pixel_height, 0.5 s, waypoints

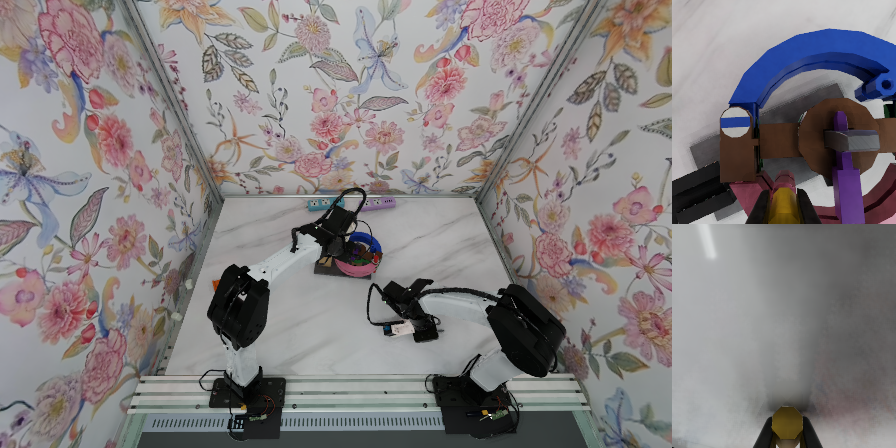R 282 876 291, 38 93 2, -6 0 100, 13. L 26 755 511, 26 85 46, 87 0 -50, 13. Camera 892, 0 77 63, 100 0 0

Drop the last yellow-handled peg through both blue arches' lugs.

R426331016500500500487 L343249137500500500523
